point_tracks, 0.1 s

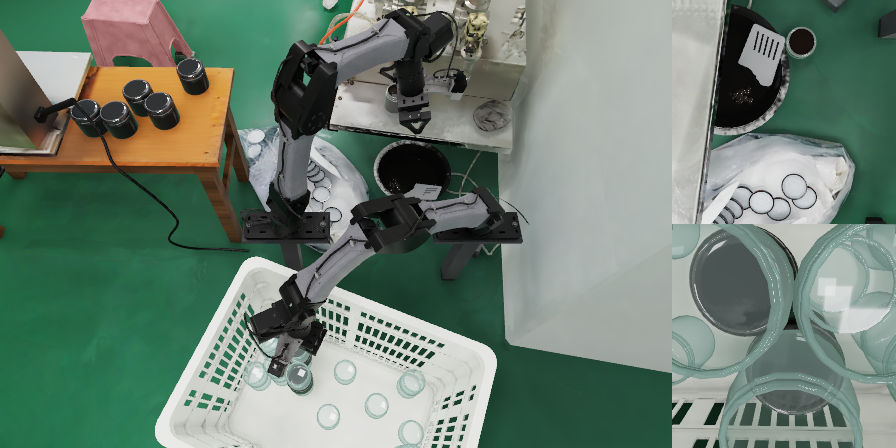R -91 284 1087, -6 58 81, -91 -37 20, 73. L 187 -257 1054, 26 45 86, -1 89 -46, 91. Camera 1302, 0 -46 -89
0: (297.8, 321.7, 0.990)
1: (315.8, 350.1, 1.078)
2: (281.2, 334.0, 1.096)
10: (410.1, 76.5, 0.952)
11: (418.0, 132.8, 1.029)
12: (414.4, 95.8, 1.080)

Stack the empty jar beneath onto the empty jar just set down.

0: (296.6, 325.2, 1.001)
1: (313.8, 353.5, 1.089)
2: (279.3, 337.2, 1.106)
10: (410.1, 76.5, 0.952)
11: (418.0, 132.9, 1.029)
12: (414.3, 95.7, 1.080)
